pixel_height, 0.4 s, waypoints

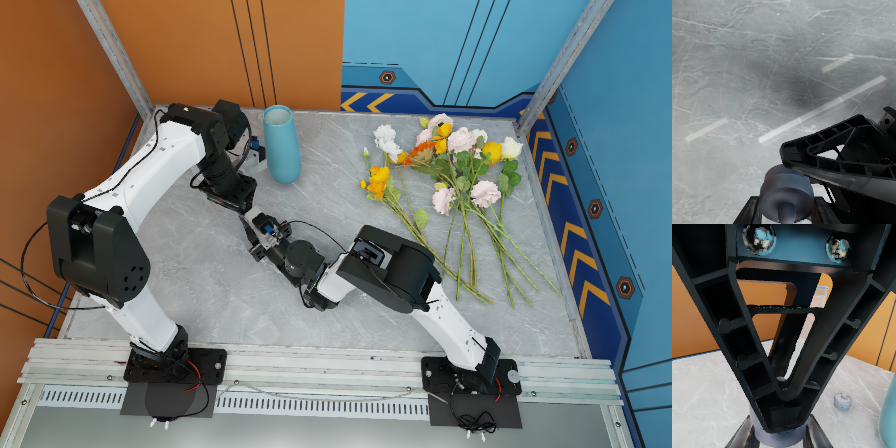R -179 716 442, -69 -14 71, 73 -12 68, 25. L -188 685 441, 14 99 -1, 87 -13 -47, 29. Camera 837, 2 86 51, 100 -2 0

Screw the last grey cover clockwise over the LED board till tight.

R247216122500499501475 L241208151500500500515
